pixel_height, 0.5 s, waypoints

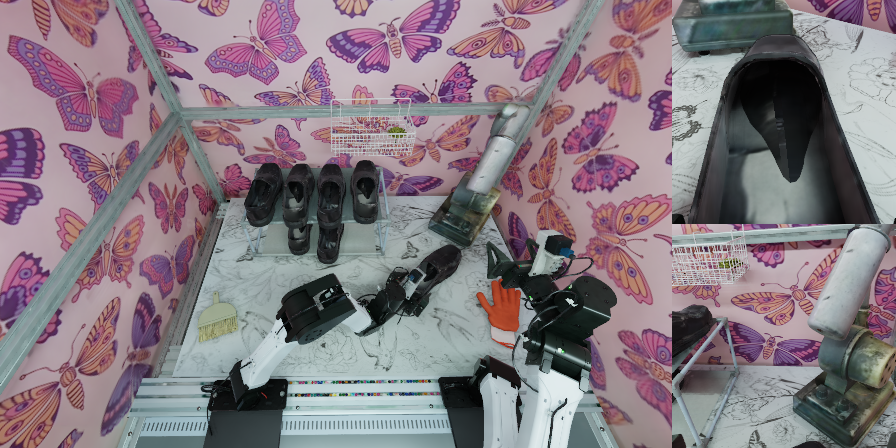R 386 517 364, -11 4 99, 99 3 11, 92. L 247 812 420, 74 28 62, 64 1 -77, 92. Camera 868, -1 77 64, 100 1 0

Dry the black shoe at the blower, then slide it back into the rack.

R510245351500500500501 L416285056500500500497
